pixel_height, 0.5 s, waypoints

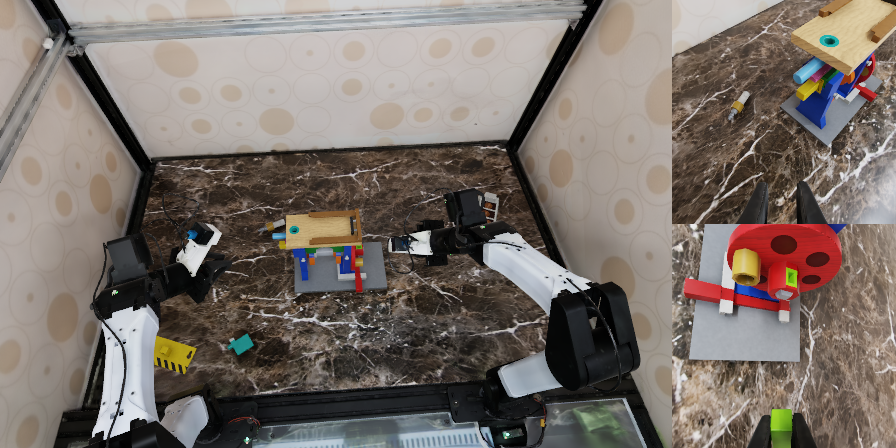R 167 812 460, -58 75 32, -7 -44 90, 11. L -235 725 374, 56 55 62, 74 -1 -67, 20. Camera 927, 0 84 54, 100 0 0

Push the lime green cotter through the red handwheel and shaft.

R381230164443487572489 L223262200503504497501
